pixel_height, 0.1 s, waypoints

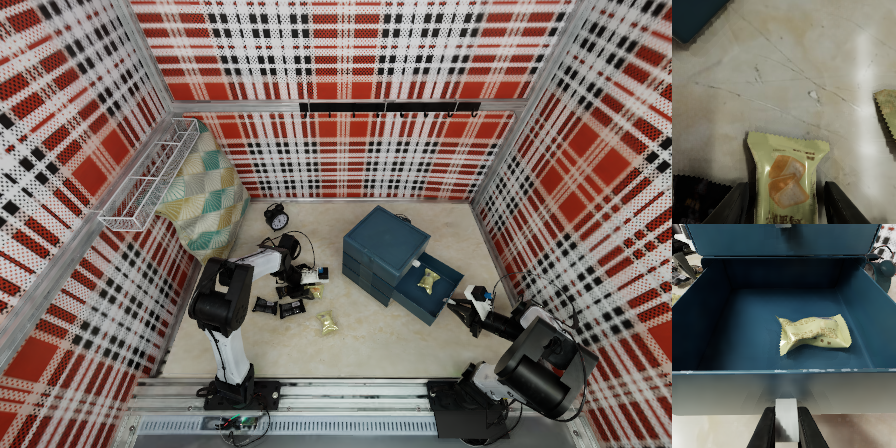R 350 784 338, -70 37 61, 66 1 75, 13. L -86 876 432, 51 86 -1, -2 0 -100, 50. Camera 895, 0 77 64, 100 0 0

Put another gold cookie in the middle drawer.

R454304112499500500487 L311290015499499502493
